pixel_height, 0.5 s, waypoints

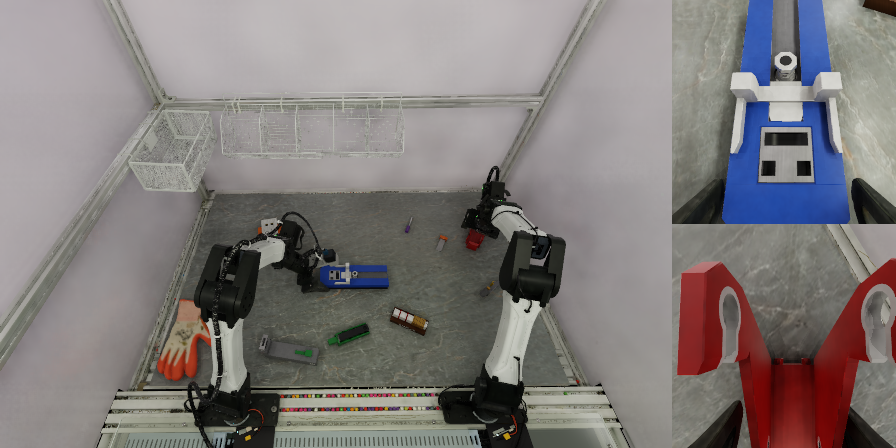R 489 837 659, 22 87 45, 89 0 -45, 68. L -41 856 478, 71 71 0, 0 0 -100, 89. Camera 881, -1 78 63, 100 1 0

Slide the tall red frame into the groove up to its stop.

R478227044500500500497 L326276024500500501497
